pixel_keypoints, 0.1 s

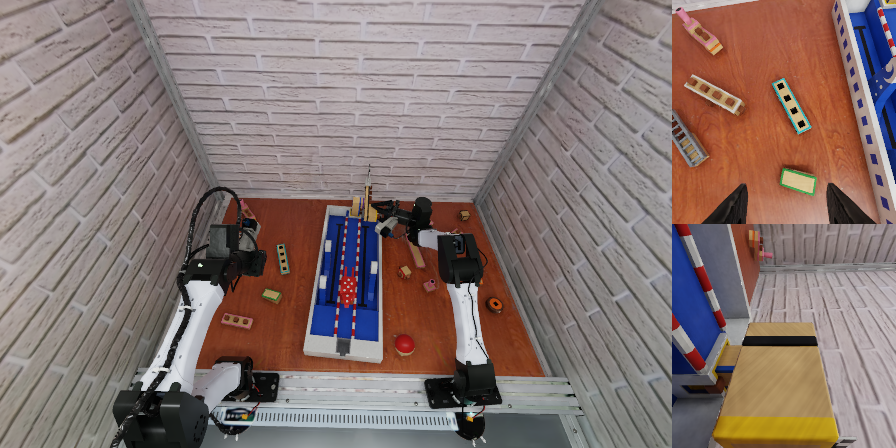R 145 -59 1046, -93 -29 23, 1 -65 -76, 31. L -234 97 789, 12 -1 99, 98 15 -11, 53. Camera 890, 1 -63 -78

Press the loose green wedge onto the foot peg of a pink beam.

R566493505536483496537477519 L401559500431553501410546499
